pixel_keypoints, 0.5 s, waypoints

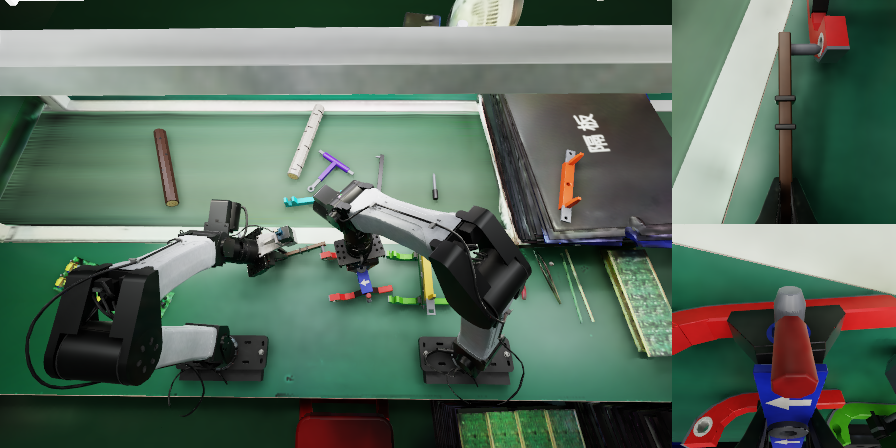R 60 103 740, 11 59 80, 97 -22 3, 26. L -135 79 781, 63 16 76, 25 89 -39, 8. Camera 773, -2 -38 -92

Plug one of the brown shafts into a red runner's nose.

R522523500521565501529563500 L408539503448551505447540501
